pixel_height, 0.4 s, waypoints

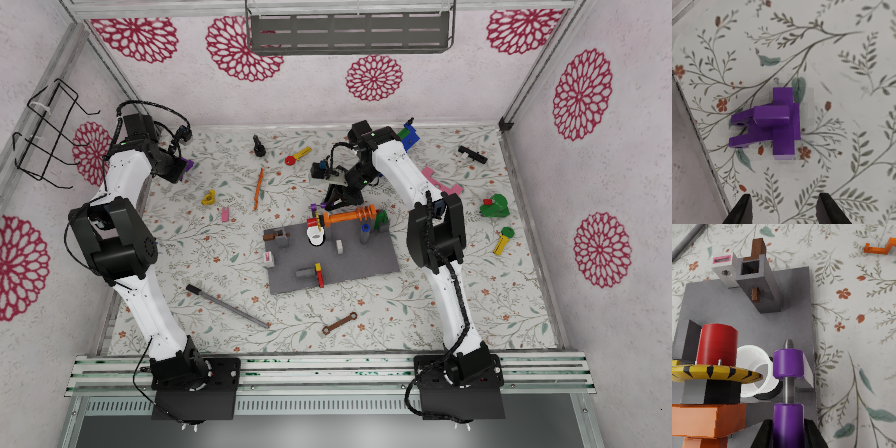R -33 791 443, -68 68 -27, -18 20 96, 14. L -474 817 579, -12 88 47, 85 33 -41, 37. Camera 905, -1 90 44, 100 2 0

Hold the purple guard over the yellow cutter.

R331204114499500500486 L175168088500500500501
